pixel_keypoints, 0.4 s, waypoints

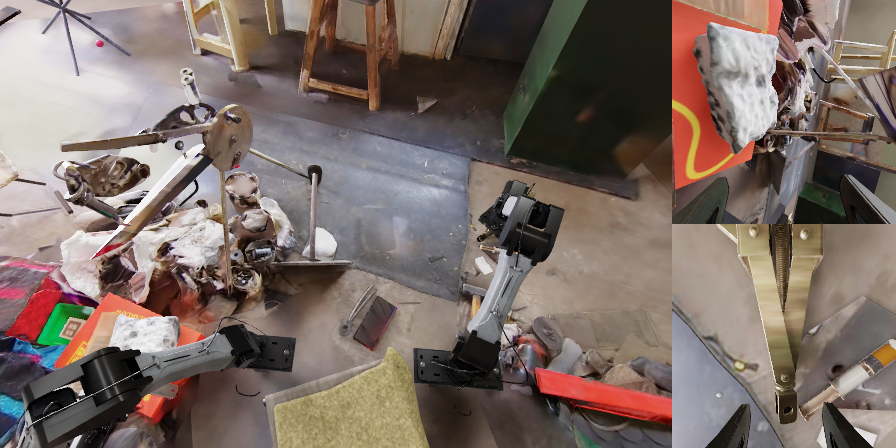R 539 13 1223, 21 25 95, 61 72 -33, 51. L -487 336 810, -7 -52 85, -3 -85 -52, 79. Camera 1137, 2 -51 -86

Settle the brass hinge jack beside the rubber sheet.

R664494519649499516663517519 L261799500279697498296741502
